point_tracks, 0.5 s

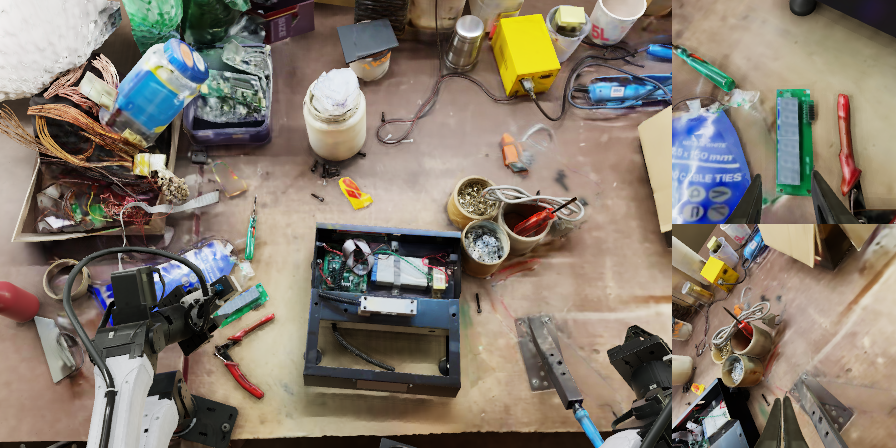R 414 151 784, 20 -46 87, 66 72 23, 0. L -205 146 987, 48 -10 87, 55 81 -21, 33. Camera 1019, 0 -36 -93
0: (662.1, 396.5, 0.680)
1: (632.5, 328.7, 0.782)
2: (640.2, 338.5, 0.786)
10: (166.7, 325.8, 0.882)
11: (225.4, 321.3, 0.982)
12: (210.0, 295.6, 0.993)

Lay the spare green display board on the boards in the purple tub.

0: (662.1, 396.4, 0.680)
1: (632.3, 328.6, 0.782)
2: (640.1, 338.4, 0.786)
10: (167.8, 326.2, 0.887)
11: (227.5, 321.7, 0.984)
12: (212.4, 295.7, 0.996)
